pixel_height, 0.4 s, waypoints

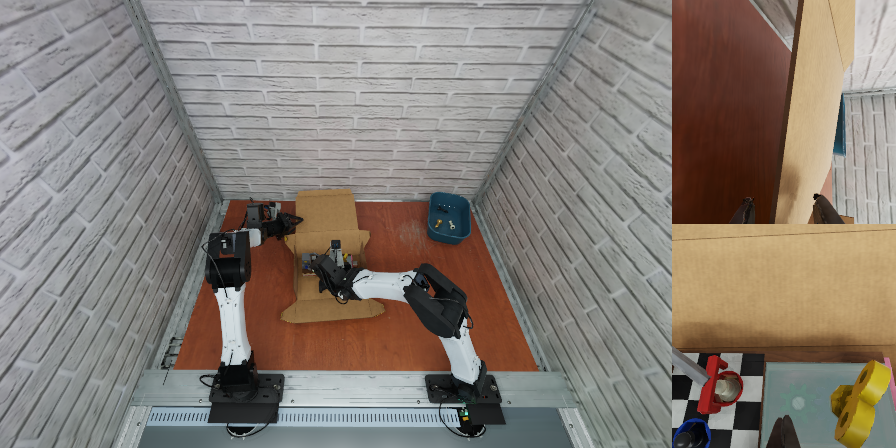R -1 844 495, -9 64 76, 100 5 7, 0. L -140 831 682, 78 35 51, 40 -92 2, 31. Camera 901, 1 78 63, 100 -1 0

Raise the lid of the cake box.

R337272031492499493500 L298220120531510521501
